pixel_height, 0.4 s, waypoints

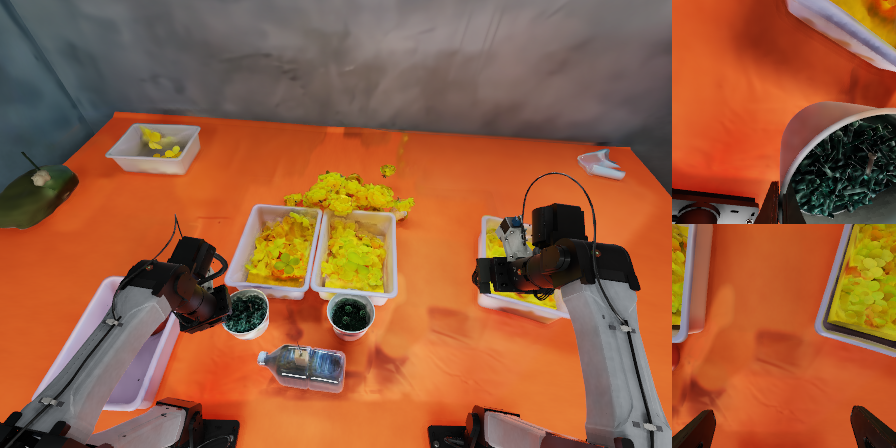R 358 557 344, 0 90 44, 100 0 -1, 92. L -241 669 301, 14 97 17, 92 -20 33, 5. Camera 834, 2 75 66, 100 -3 0

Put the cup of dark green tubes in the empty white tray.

R498280277500500500501 L220314179504501498498
